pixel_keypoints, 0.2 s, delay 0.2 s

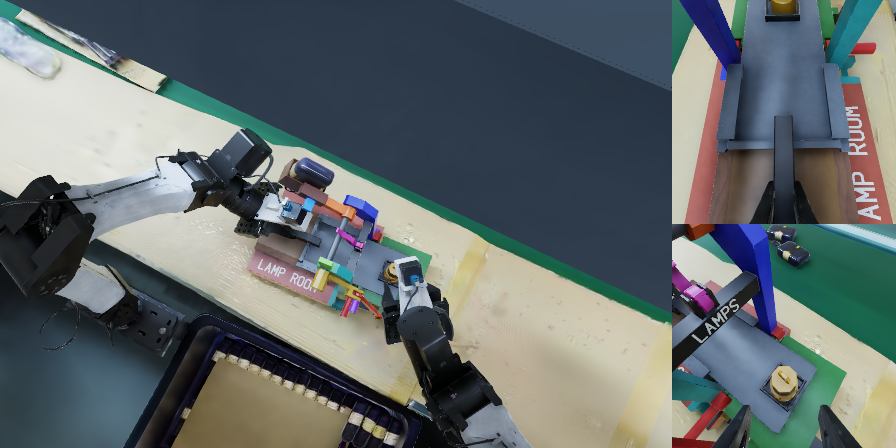R 110 103 930, -18 -58 79, 97 -21 6, 49. L -82 13 1020, 64 46 61, -39 88 -26, 14. Camera 1053, 0 -27 -96

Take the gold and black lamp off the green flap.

R583659518542590517583576517 L407462500454518502457503498
